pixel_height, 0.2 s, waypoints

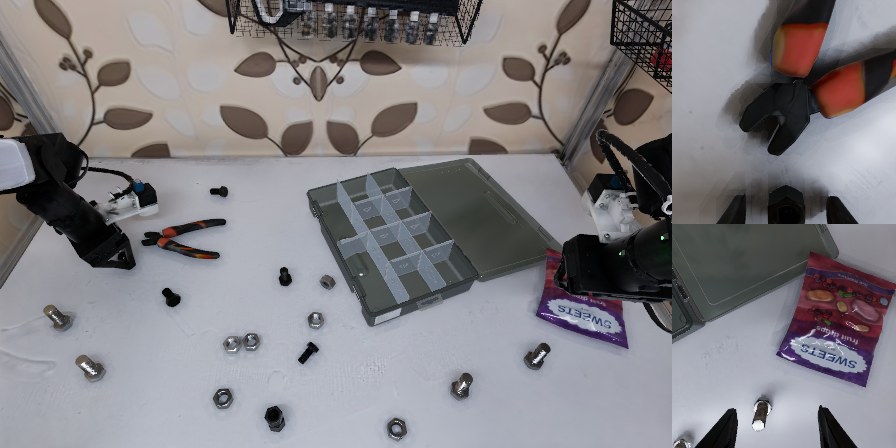R 323 429 295, 5 91 40, 99 0 -11, 50. L -377 555 435, 18 97 15, 69 -2 -73, 47. Camera 571, 0 74 68, 100 0 0

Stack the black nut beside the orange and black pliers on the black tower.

R583281142500500500499 L122255016500500500497
